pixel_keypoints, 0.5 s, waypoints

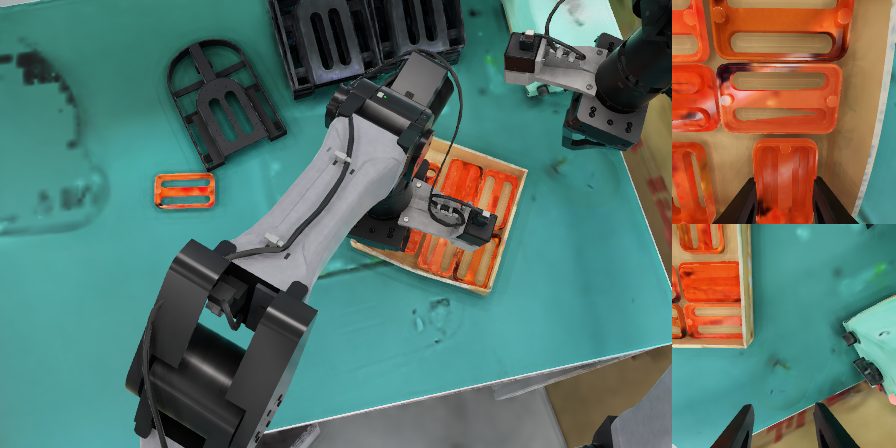R 259 -110 793, -16 26 95, 34 -89 30, 45. L 63 3 837, 15 36 92, -34 89 -30, 40. Camera 822, 0 -30 -95

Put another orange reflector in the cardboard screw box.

R800272500737362508741335492 L542436501542544499562461503
